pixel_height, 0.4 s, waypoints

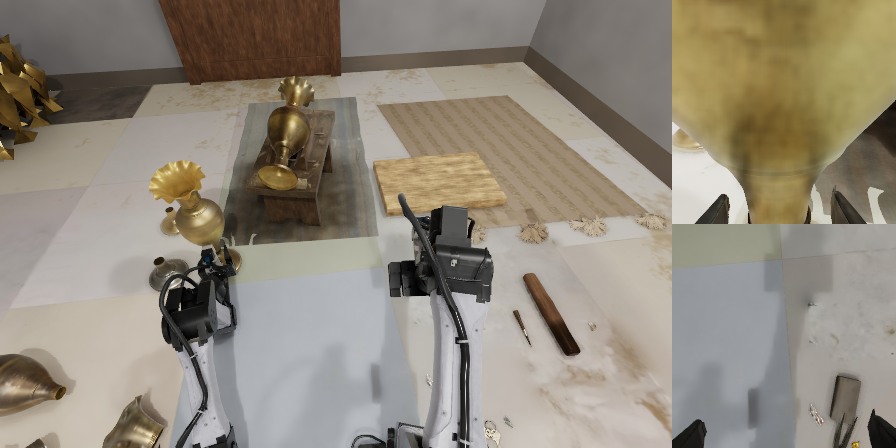R 149 569 353, -3 88 48, 100 1 4, 92. L -419 806 627, -27 -13 95, 96 0 27, 56. Camera 891, -3 74 67, 100 4 0

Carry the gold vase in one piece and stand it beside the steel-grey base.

R418281322500500500500 L217253074498500498536
